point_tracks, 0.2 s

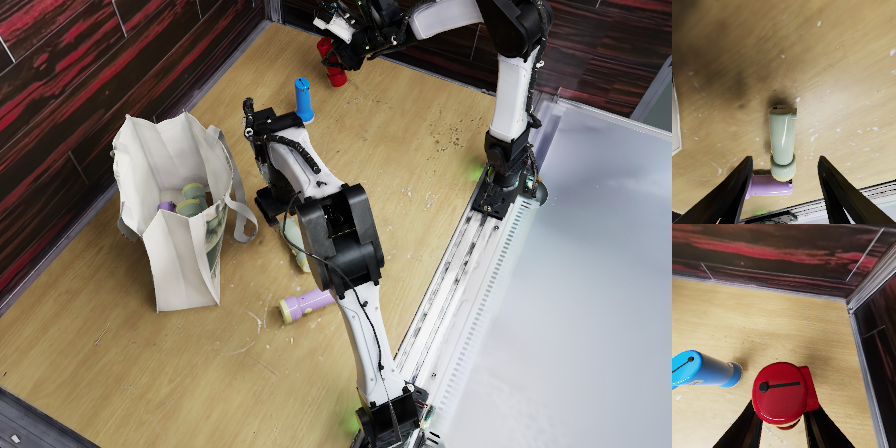R -15 -392 1271, -73 9 68, 33 -83 46, 36. L -86 -10 1070, 2 56 83, 86 -43 27, 65. Camera 969, 0 -54 -84
0: (369.1, 39.9, 1.190)
1: (325.6, 64.6, 1.259)
2: (333.5, 48.3, 1.284)
10: (286.3, 181.2, 0.970)
11: (311.1, 209.9, 1.081)
12: (272.9, 228.5, 1.058)

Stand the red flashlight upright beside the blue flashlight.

0: (366.2, 37.7, 1.193)
1: (320.3, 48.5, 1.256)
2: (323.6, 42.9, 1.265)
10: (286.3, 181.2, 0.970)
11: (311.3, 209.8, 1.081)
12: (272.7, 228.7, 1.058)
